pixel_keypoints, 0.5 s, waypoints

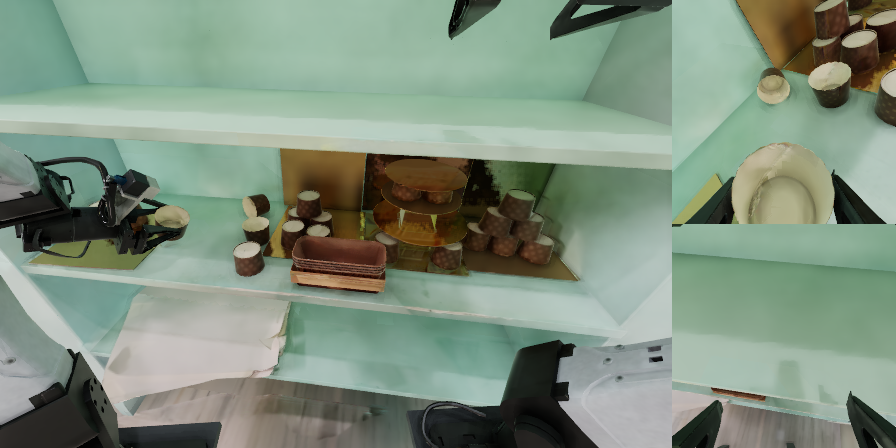R 155 -178 240, -4 -1 100, 100 -2 4, 92. L -341 -8 553, 61 -6 79, 56 74 -37, 63. Camera 402, 2 -83 -56

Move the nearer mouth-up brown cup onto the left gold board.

R855065499612198500735200500 L179500412263536490250485456
